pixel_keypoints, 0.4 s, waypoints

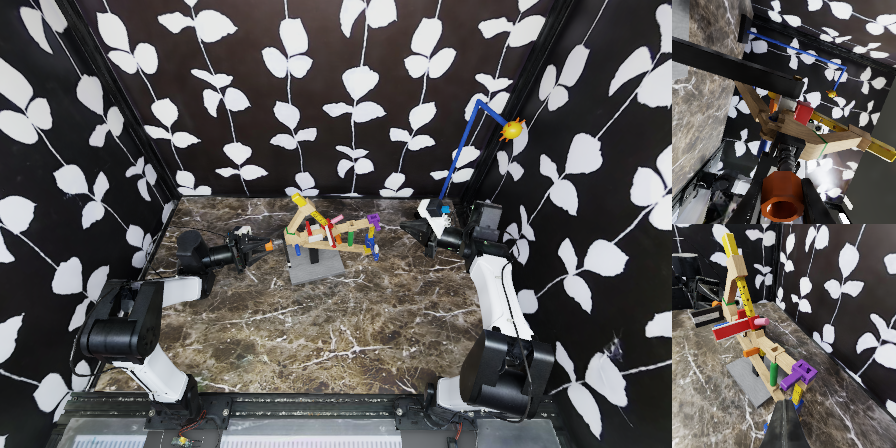R 175 6 769, -86 -25 45, 47 -75 47, 0. L -190 60 831, 96 -21 17, -8 -84 -54, 26. Camera 892, 1 -64 -77

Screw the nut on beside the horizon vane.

R617523500567508500570499500 L387545501431526510433534493
